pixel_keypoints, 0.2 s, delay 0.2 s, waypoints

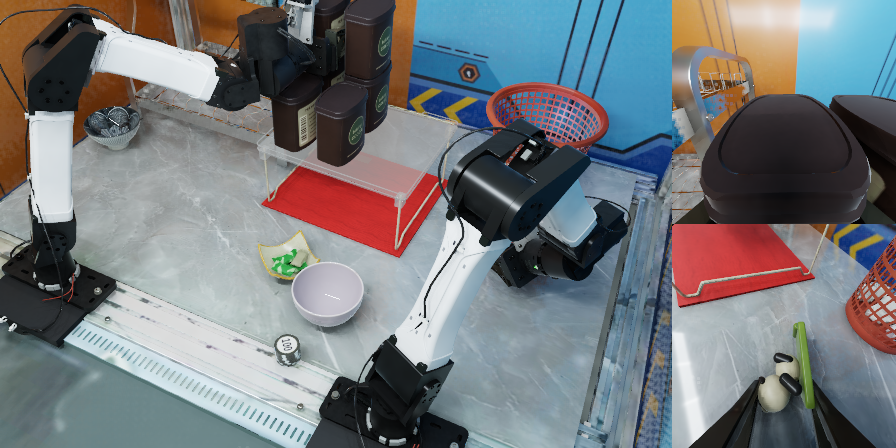R 287 50 1095, -33 -3 94, 82 -50 28, 49. L -19 -339 1104, 48 -61 63, 88 33 -35, 66. Camera 807, 0 -73 -68

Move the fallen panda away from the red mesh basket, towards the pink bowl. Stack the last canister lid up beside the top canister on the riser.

R707551499657549504668538493 L452257501501216506478208494
